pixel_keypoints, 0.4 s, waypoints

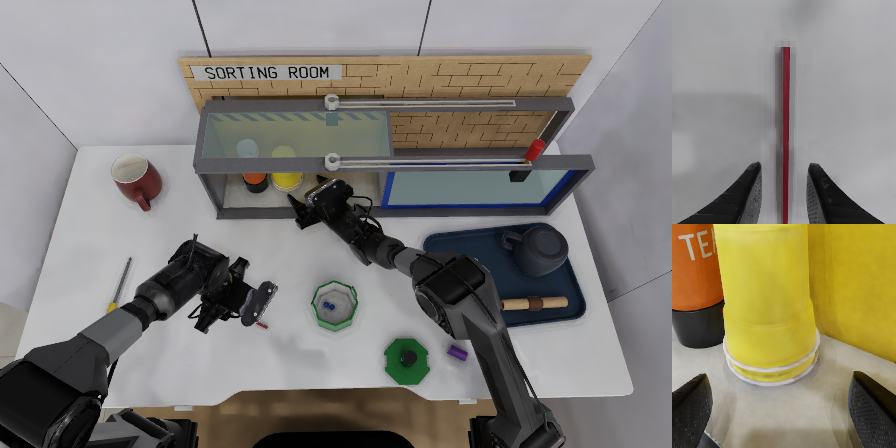R -66 -77 968, -61 -55 57, 78 -55 30, 75. L -199 156 822, -1 44 90, -44 80 -40, 25. Camera 868, 1 -45 -89

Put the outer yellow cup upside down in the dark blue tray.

R501488489450463486485426488 L382592500390638499404604501
